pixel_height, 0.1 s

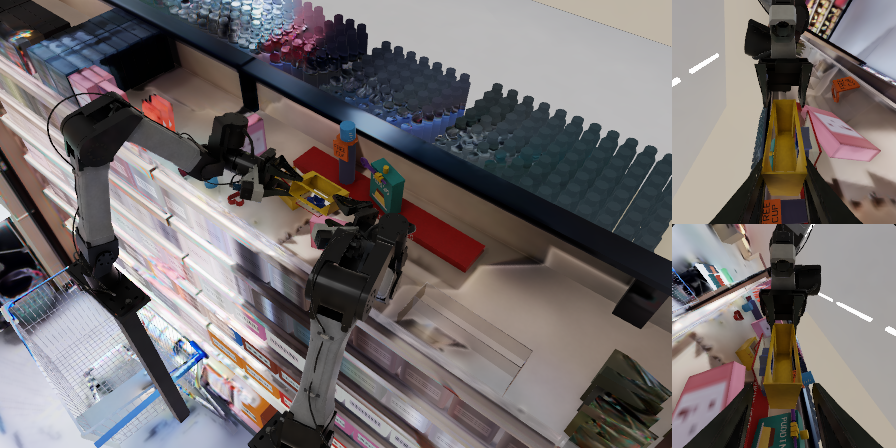R -4 844 773, -65 1 76, 28 -93 25, 62. L -90 839 841, 91 17 -38, -28 92 -27, 36. Camera 1023, 0 75 66, 100 0 0

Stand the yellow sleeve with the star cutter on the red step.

R333208177498503501500 L296186185500500500464
